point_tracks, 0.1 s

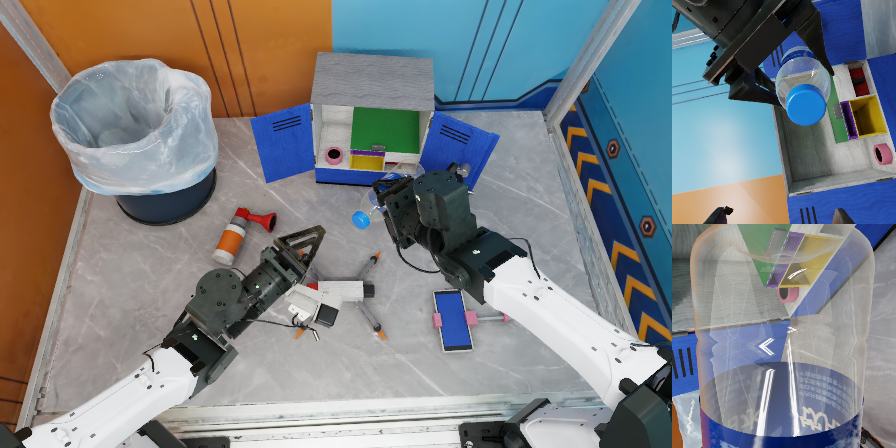R 82 -46 759, -45 -39 80, 34 76 56, 55. L -33 24 683, 68 -63 37, -18 35 92, 52. Camera 860, 0 -47 -88
0: (424.3, 225.2, 0.663)
1: (376.5, 181.0, 0.738)
2: (388.3, 214.4, 0.780)
10: (258.6, 290.9, 0.638)
11: (312.2, 245.8, 0.716)
12: (318.4, 231.3, 0.649)

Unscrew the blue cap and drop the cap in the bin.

0: (421.2, 222.1, 0.661)
1: (377.2, 181.7, 0.740)
2: (381.4, 197.2, 0.762)
10: (264.9, 292.3, 0.644)
11: (316.7, 248.8, 0.725)
12: (325.4, 235.1, 0.660)
